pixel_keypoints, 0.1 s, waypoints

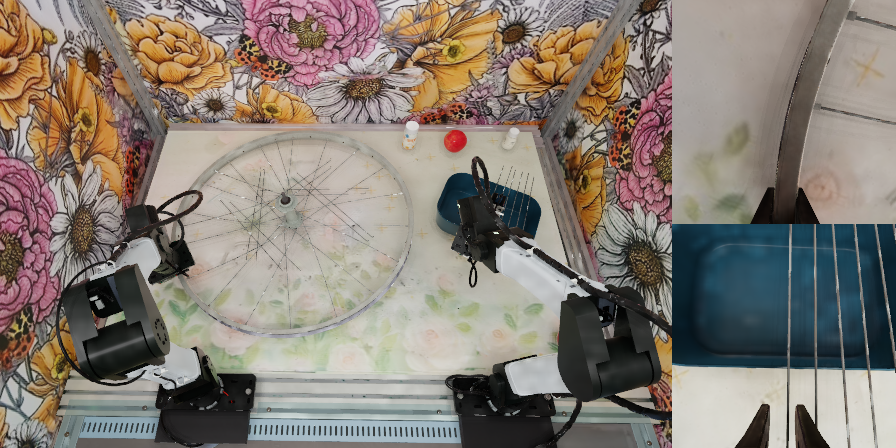R 326 42 953, 25 -1 97, 90 37 -23, 18. L -378 101 978, -9 22 97, 88 -43 18, 13. Camera 928, -1 -51 -86

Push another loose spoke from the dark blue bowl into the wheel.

R643536505630526506648536504 L328552500349559499338566501
